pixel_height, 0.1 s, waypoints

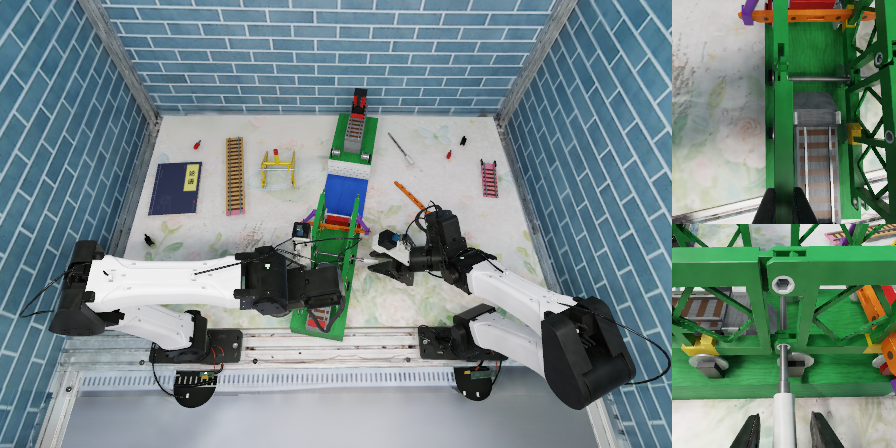R 110 792 347, -85 51 16, 18 0 98, 32. L -53 710 273, 12 85 51, 98 -3 -18, 11. Camera 890, 2 87 49, 100 -2 0

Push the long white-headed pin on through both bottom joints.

R374262098499499501468 L302278180500499500489
